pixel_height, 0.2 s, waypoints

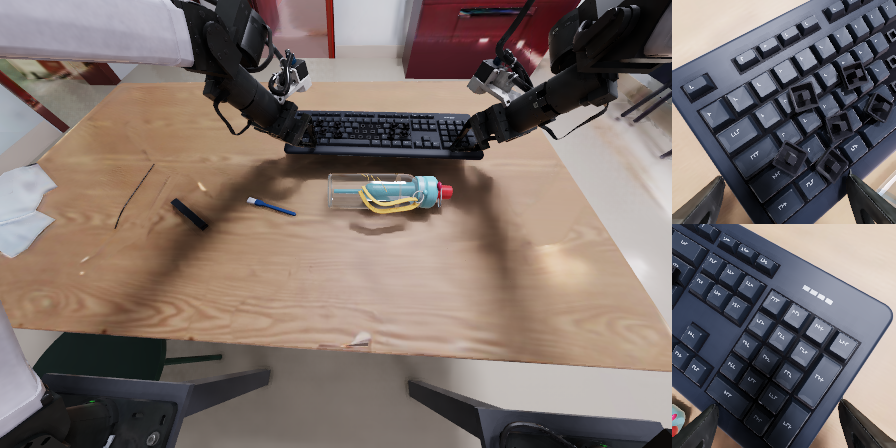R 276 315 389, -36 85 38, 86 14 49, 87. L -95 314 416, 43 84 32, 77 -16 -62, 87. Camera 388, -3 86 51, 100 3 0

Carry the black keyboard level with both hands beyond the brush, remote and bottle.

R445150058502485511499 L317148061500515486499
